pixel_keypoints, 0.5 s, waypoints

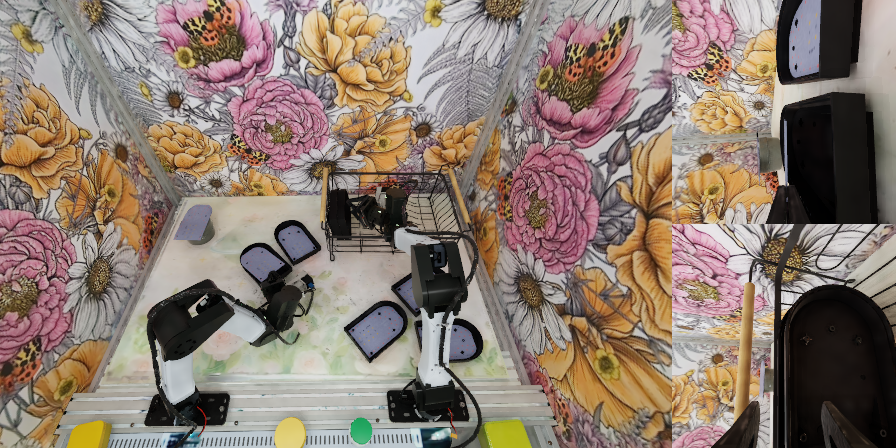R 55 -59 1002, -72 -31 62, 34 61 71, 47. L -200 160 941, -31 -58 75, 14 76 64, 2. Camera 890, -1 -64 -77

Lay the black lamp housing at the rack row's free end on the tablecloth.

R534484527503455523511478529 L443618518439576514437573520
